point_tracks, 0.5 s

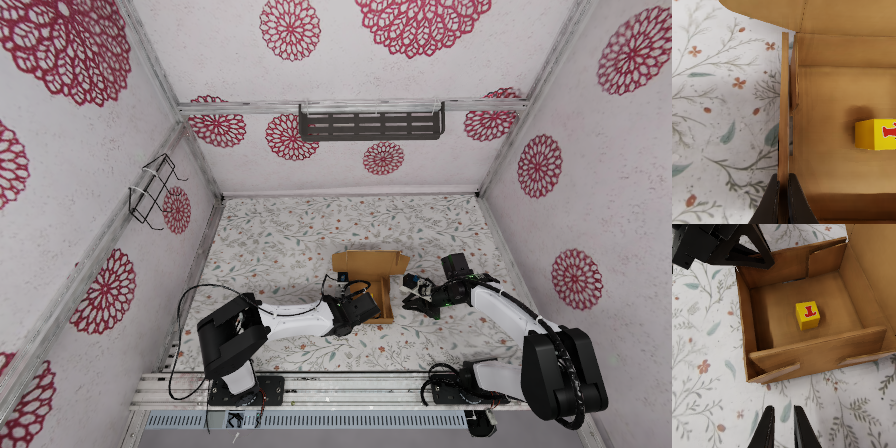R 213 241 834, -71 37 61, 22 -70 68, 15. L 24 259 874, 5 6 100, 100 0 -5, 8. Camera 891, -2 -63 -78
0: (444.5, 295.6, 0.762)
1: (406.6, 309.4, 0.823)
2: (407.1, 299.0, 0.846)
10: (342.7, 316.7, 0.755)
11: (348.0, 306.4, 0.874)
12: (339.2, 306.2, 0.875)

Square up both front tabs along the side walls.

0: (440.8, 301.4, 0.749)
1: (403.0, 306.2, 0.831)
2: (408.2, 298.0, 0.853)
10: (334.3, 316.2, 0.757)
11: (343.2, 305.7, 0.875)
12: (335.7, 306.0, 0.878)
